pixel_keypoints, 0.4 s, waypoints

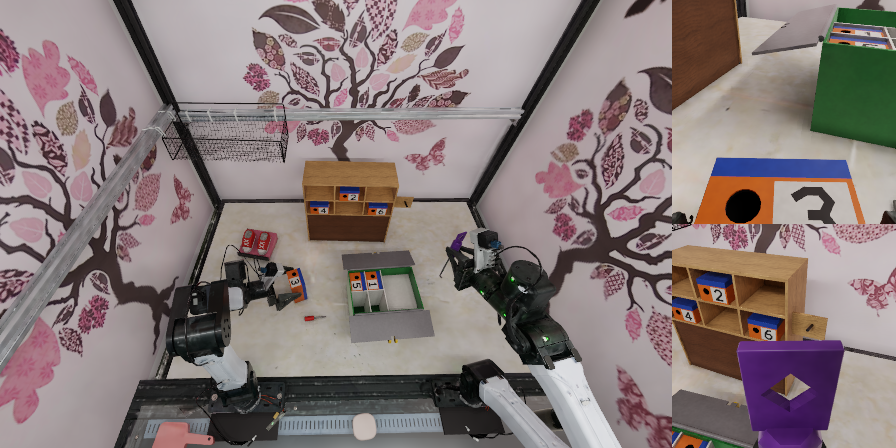R 291 65 669, -34 -57 75, 94 -27 22, 20. L -138 188 877, 92 -13 37, 35 71 -61, 93. Camera 890, 1 -64 -77

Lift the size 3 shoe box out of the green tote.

R654593500611541501622536499 L420597495463612500454564506
